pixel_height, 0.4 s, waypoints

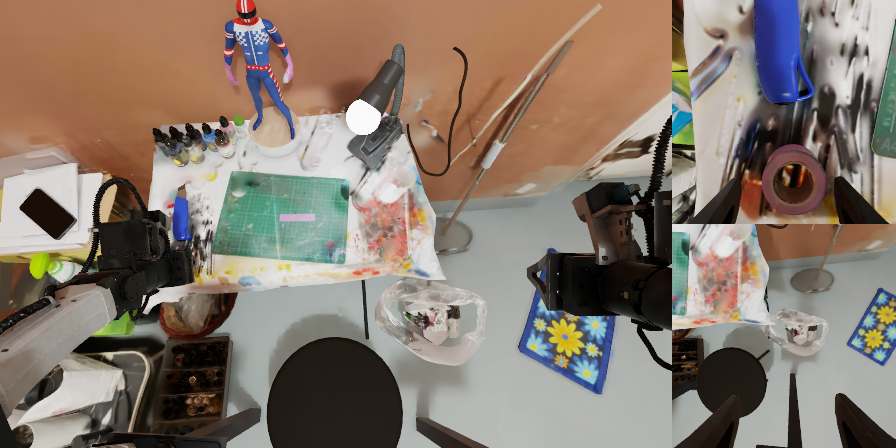R 302 441 123, -5 91 42, 100 4 2, 67. L -341 689 213, -5 89 44, 99 0 11, 65. Camera 712, 0 91 41, 100 0 0

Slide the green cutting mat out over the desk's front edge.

R512260235499507501499 L171253063503501500501
